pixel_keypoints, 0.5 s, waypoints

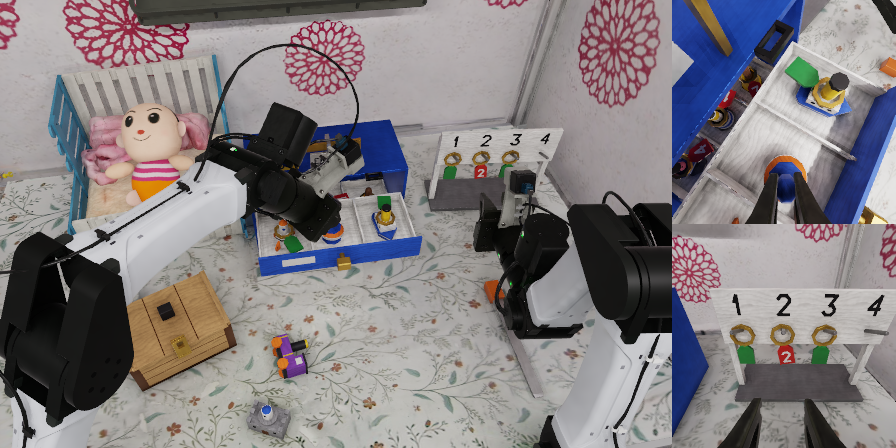R 265 -41 871, -5 -68 73, 100 -5 3, 33. L -8 -10 809, 47 22 86, 66 56 -50, 13. Camera 745, 0 -66 -76

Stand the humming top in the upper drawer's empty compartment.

R679541500641465500674462500 L457465505504498508495486500
